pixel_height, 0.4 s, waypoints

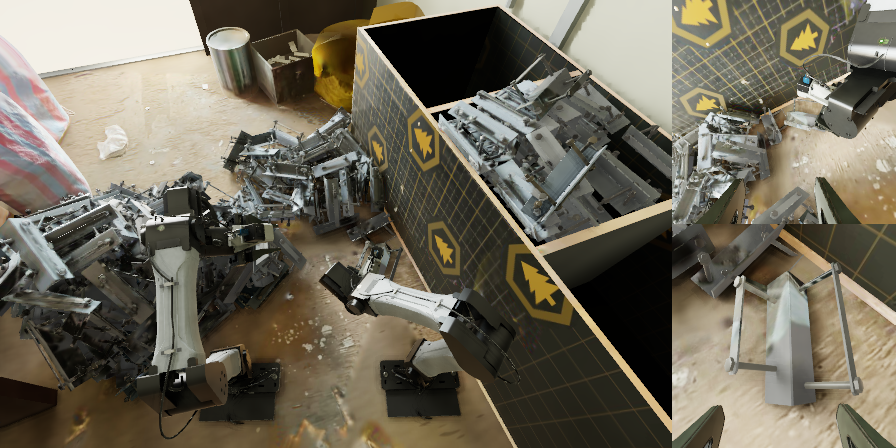R 102 884 409, 25 71 66, 93 2 -38, 75. L -125 625 380, 86 41 32, 13 42 -90, 47. Camera 964, 1 83 56, 100 -1 0

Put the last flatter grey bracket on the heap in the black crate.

R371279067499498495501 L274239339500500500499
